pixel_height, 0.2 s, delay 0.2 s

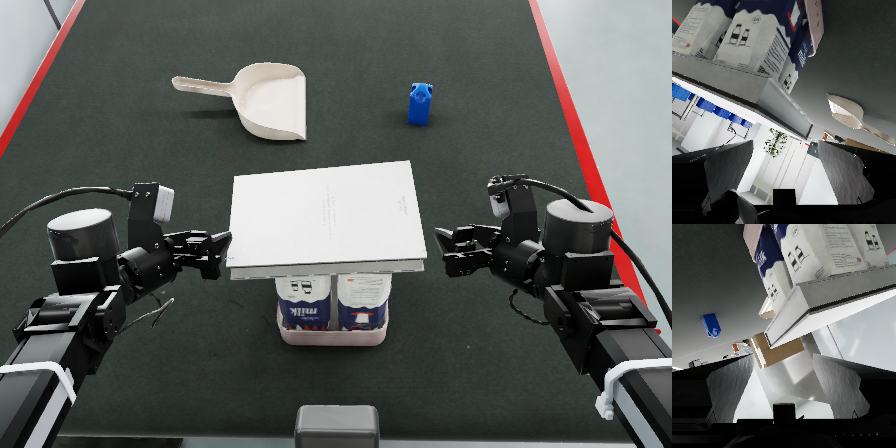R 143 588 423, -53 43 73, -84 -40 -37, 60. L -186 592 425, 51 44 74, -85 41 34, 62. Camera 853, -2 80 60, 100 3 0

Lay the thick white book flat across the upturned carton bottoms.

R477238275500500499499 L188242275502501501499
